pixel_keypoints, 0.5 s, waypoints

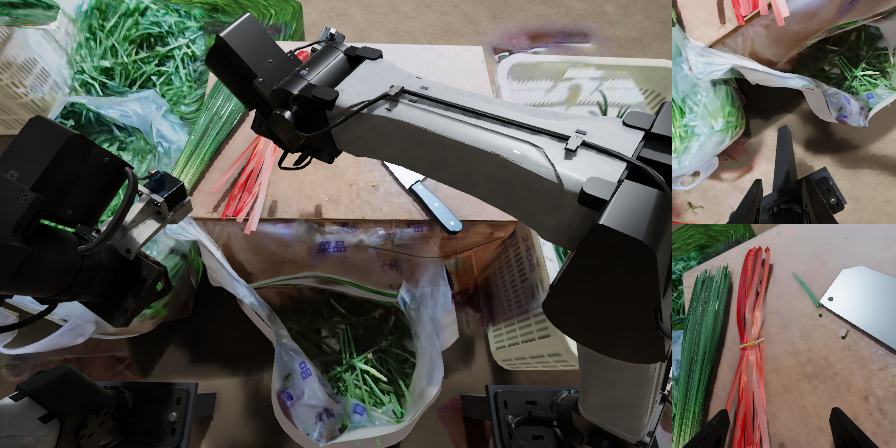R -50 -149 533, -6 -26 96, 92 36 16, 72. L -220 70 431, 9 27 96, 86 47 -21, 30. Camera 561, 0 -41 -91

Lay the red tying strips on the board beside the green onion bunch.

R468331455438310457496353467 L240564500335604499302571501
